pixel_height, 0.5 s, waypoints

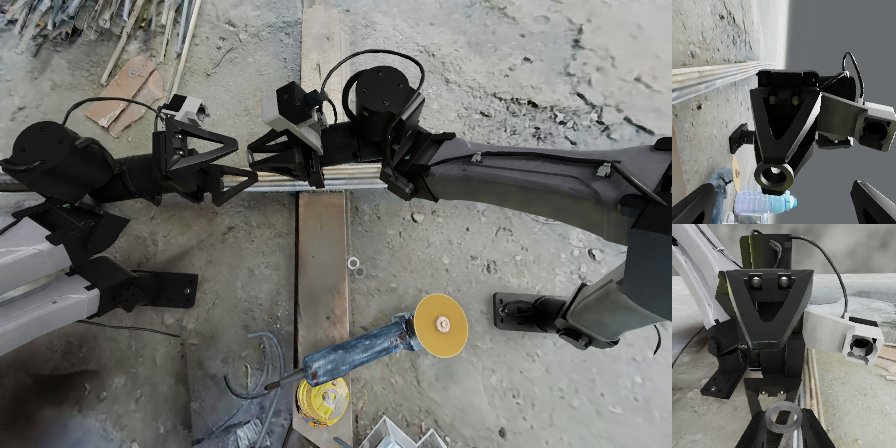R -121 359 159, -99 4 -13, -13 4 99, 24. L -145 353 148, 99 5 16, 3 -100 7, 91. Camera 564, -2 99 17, 100 3 0

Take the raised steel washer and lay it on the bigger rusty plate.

R253156215502499503493 L237159224505501497501
